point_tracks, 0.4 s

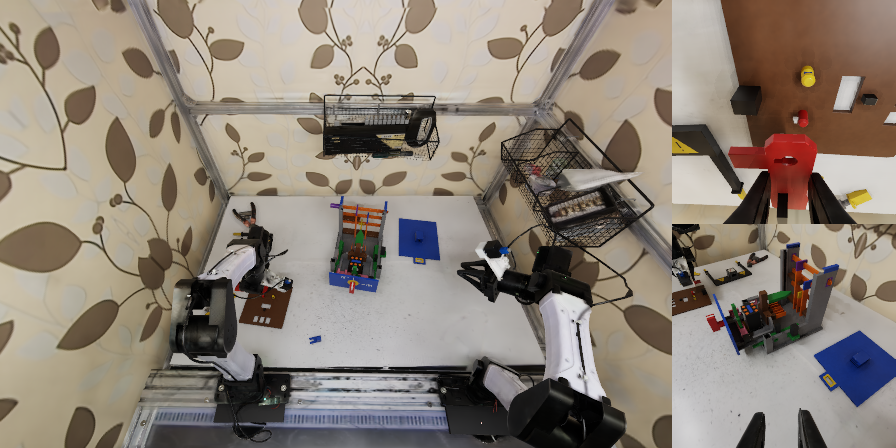R 339 120 733, -70 -17 70, 64 -60 49, 20. L -263 202 904, -22 56 80, -13 79 -59, 27. Camera 889, -1 -63 -78
0: (516.6, 284.2, 0.649)
1: (461.2, 274.8, 0.723)
2: (467.5, 264.5, 0.743)
10: (254.6, 270.5, 0.808)
11: (252.9, 293.0, 0.890)
12: (257.4, 279.5, 0.918)

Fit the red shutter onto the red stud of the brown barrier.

0: (516.6, 284.3, 0.649)
1: (461.1, 275.0, 0.723)
2: (467.5, 264.4, 0.743)
10: (255.9, 274.5, 0.820)
11: (254.4, 293.6, 0.906)
12: (256.3, 288.0, 0.919)
